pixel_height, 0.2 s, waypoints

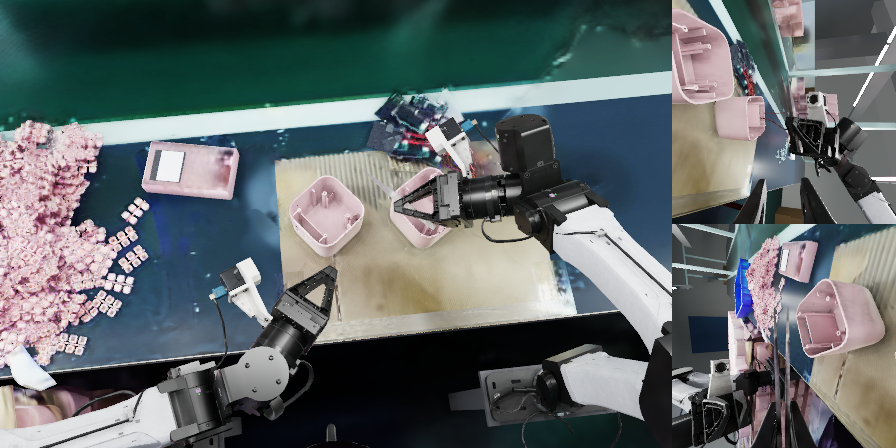R 97 779 282, -92 39 3, 39 91 15, 10. L -12 762 173, 53 21 82, 19 -97 12, 26. Camera 958, 0 95 31, 100 0 0

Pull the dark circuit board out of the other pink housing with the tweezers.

R419221167498489480498 L305285178491508531501
